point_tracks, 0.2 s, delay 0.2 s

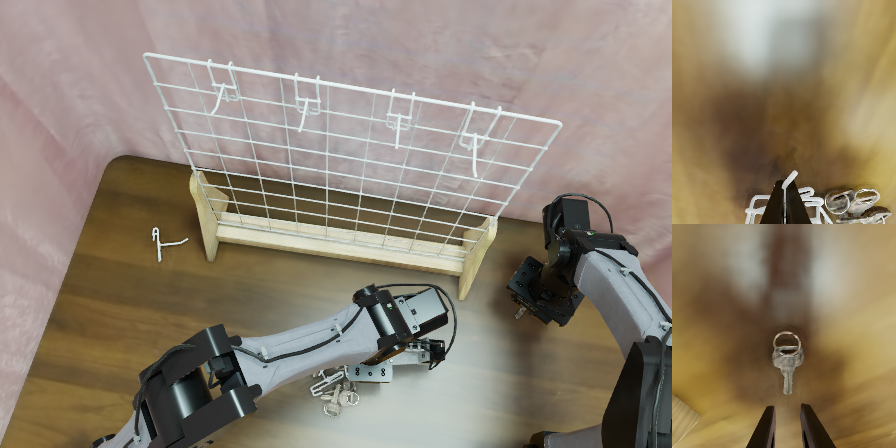R 323 137 932, -1 40 92, 78 58 -25, 20. L 49 219 913, -2 40 92, -2 92 -40, 3. Camera 947, 1 -40 -92
0: (554.5, 283.7, 0.822)
1: (518.0, 298.1, 0.936)
2: (538.5, 312.7, 0.927)
10: (372.0, 342.5, 0.803)
11: (365.9, 364.0, 0.909)
12: (365.9, 350.1, 0.918)

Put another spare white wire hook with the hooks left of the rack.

0: (554.5, 283.7, 0.822)
1: (517.9, 298.1, 0.937)
2: (538.6, 312.8, 0.927)
10: (393.1, 337.0, 0.785)
11: (383.8, 359.1, 0.891)
12: (383.6, 346.6, 0.899)
